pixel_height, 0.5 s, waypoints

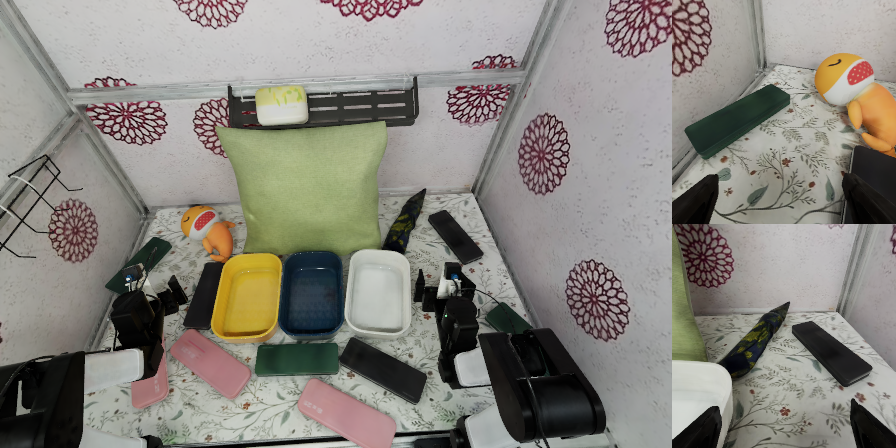R 239 711 435, 7 17 98, 100 -4 -7, 86. L -474 725 421, -36 34 87, 93 1 38, 86. Camera 832, -2 76 65, 100 3 0

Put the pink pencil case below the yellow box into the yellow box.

R427305081462477503500 L157317091461477500500
